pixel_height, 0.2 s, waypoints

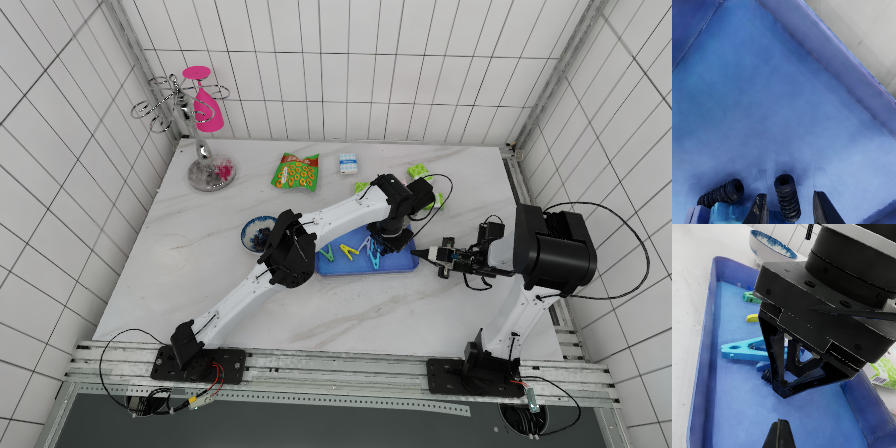R 199 782 452, -93 18 31, 19 -46 87, 0. L 133 803 487, 7 99 10, 73 2 -68, 27. Camera 833, -1 82 57, 100 1 0

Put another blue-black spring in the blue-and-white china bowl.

R415256040497501495500 L389247017499500497499
